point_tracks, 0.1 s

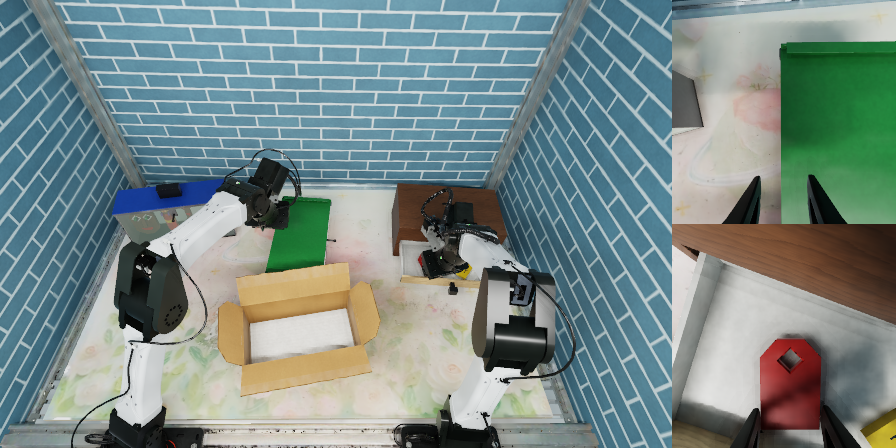R 252 117 962, -11 36 93, 96 -19 19, 39. L -163 -13 961, 2 15 99, 100 6 -3, 32. Camera 875, 2 -64 -77
0: (451.2, 256.0, 0.851)
1: (422.2, 271.2, 0.957)
2: (442.9, 266.3, 0.968)
10: (263.8, 210.8, 0.842)
11: (283.6, 219.7, 0.960)
12: (263.8, 218.5, 0.962)

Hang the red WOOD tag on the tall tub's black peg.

0: (451.2, 255.0, 0.851)
1: (429.1, 268.2, 0.961)
2: (436.1, 266.6, 0.965)
10: (263.8, 210.8, 0.842)
11: (283.5, 219.7, 0.960)
12: (263.9, 218.5, 0.961)
